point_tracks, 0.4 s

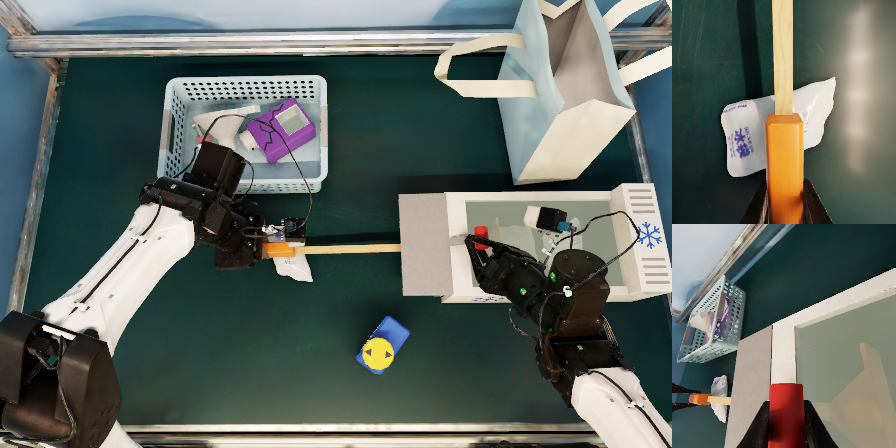R 226 32 769, -44 -56 70, 76 19 63, 20. L -126 41 821, 36 29 89, 0 95 -31, 22. Camera 853, -1 -29 -96
0: (532.4, 293.8, 0.684)
1: (470.4, 242.0, 0.756)
2: (484.7, 246.0, 0.781)
10: (222.2, 228.4, 0.715)
11: (261.5, 260.1, 0.815)
12: (262.7, 236.3, 0.828)

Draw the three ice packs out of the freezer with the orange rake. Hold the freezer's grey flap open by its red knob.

0: (537.5, 292.4, 0.682)
1: (480.5, 238.9, 0.758)
2: (487.3, 241.3, 0.771)
10: (240.7, 225.9, 0.711)
11: (277.2, 250.5, 0.816)
12: (277.6, 239.2, 0.822)
